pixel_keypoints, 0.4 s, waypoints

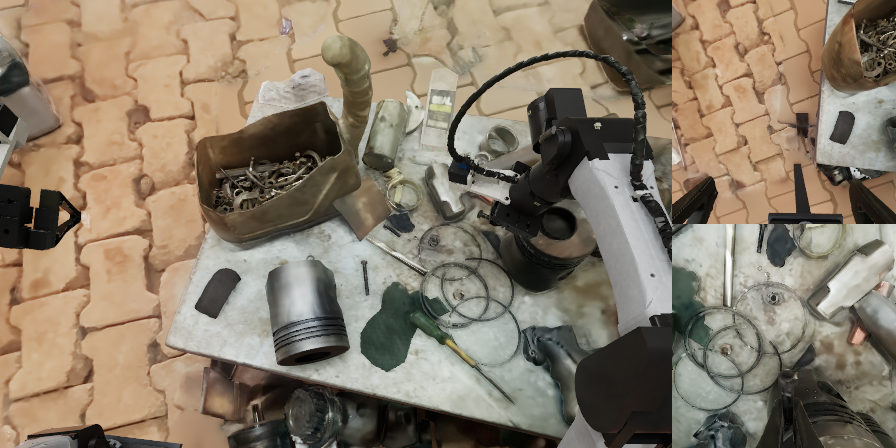R 257 -9 705, -13 32 94, 44 -83 34, 9. L -366 -15 537, 5 -3 100, 99 13 -4, 93. Camera 776, 0 -45 -89

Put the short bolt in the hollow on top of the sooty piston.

R788443437730487458735470450 L124482500
